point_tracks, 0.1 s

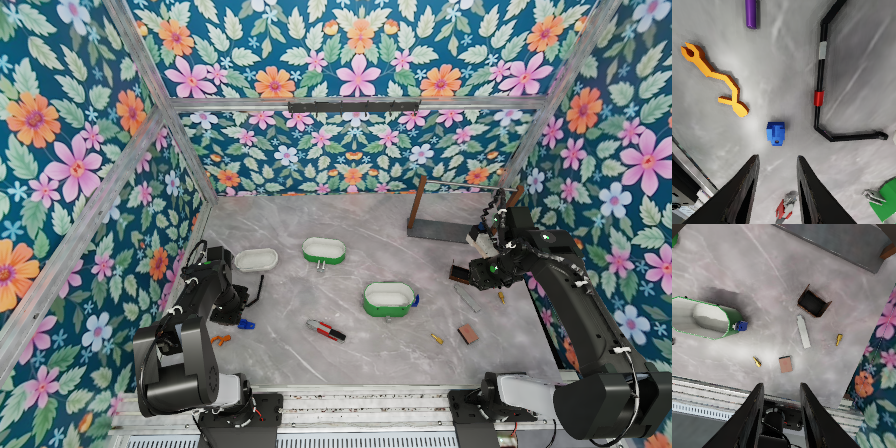R 357 138 758, -7 41 91, 97 -17 15, 38. L -277 257 852, 0 60 80, 16 -79 60, 38. Camera 888, -1 -63 -78
0: (506.6, 265.5, 0.649)
1: (468.2, 281.3, 0.754)
2: (488.9, 276.9, 0.762)
10: (225.2, 297.8, 0.756)
11: (241.3, 305.5, 0.869)
12: (234.0, 325.4, 0.835)

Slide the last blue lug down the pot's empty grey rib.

0: (506.7, 264.0, 0.655)
1: (469.8, 279.9, 0.761)
2: (490.8, 275.8, 0.768)
10: (225.4, 299.4, 0.760)
11: (241.5, 308.0, 0.871)
12: (234.5, 328.0, 0.835)
